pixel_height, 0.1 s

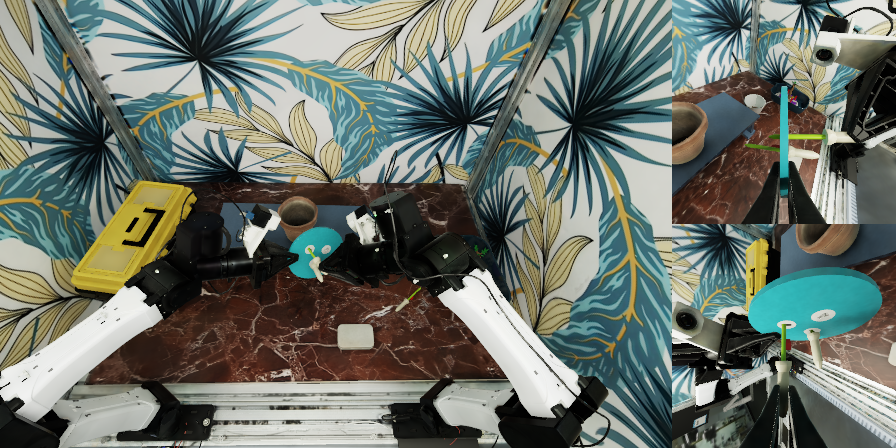R -6 542 325, -78 59 20, 61 79 2, 10. L -79 573 369, 88 33 34, 44 -30 -85, 6. Camera 882, 2 78 62, 100 -2 0

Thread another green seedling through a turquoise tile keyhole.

R325264339500500500490 L292256310500500500494
